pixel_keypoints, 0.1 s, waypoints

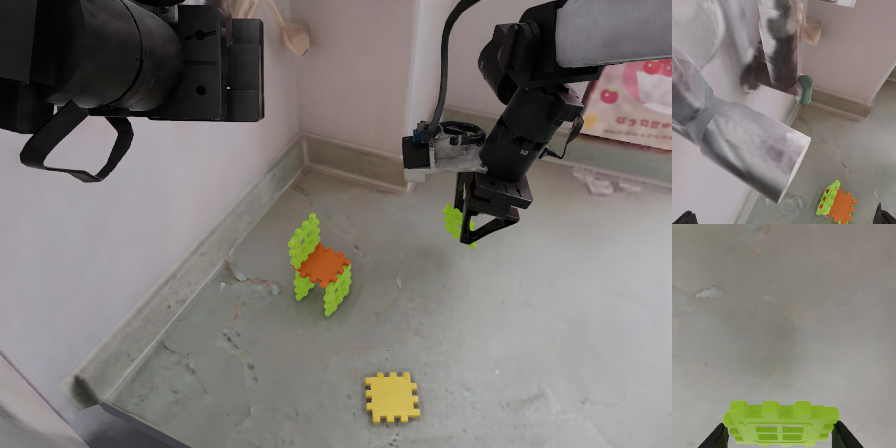R 163 -6 616, -27 67 69, 8 -70 71, 54. L -113 -112 374, 6 -20 98, 100 3 -5, 92. Camera 494, -2 -71 -70

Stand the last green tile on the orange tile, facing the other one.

R676383427600513437604454435 L273248500425283500283279500
